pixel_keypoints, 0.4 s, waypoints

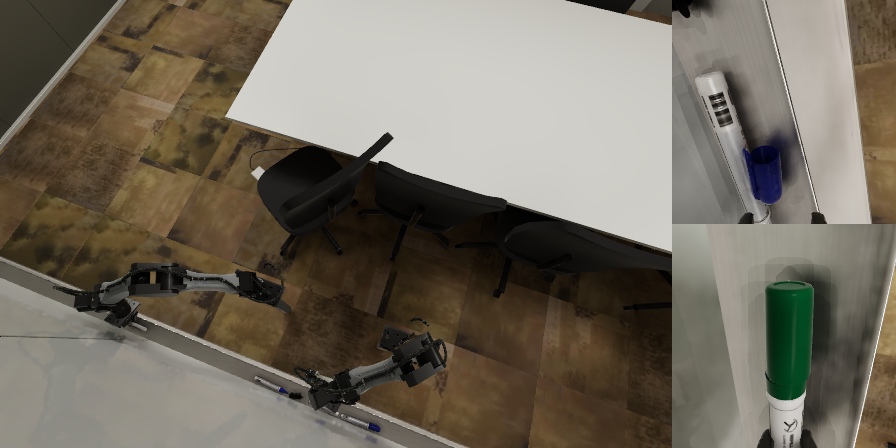R -770 369 1233, -11 67 73, 34 -67 66, 13. L -17 602 1128, -19 64 74, 53 -57 63, 28. Camera 1305, 0 -35 -94

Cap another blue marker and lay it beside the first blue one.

R286625504295652507299645500 L499750507495757502489773507
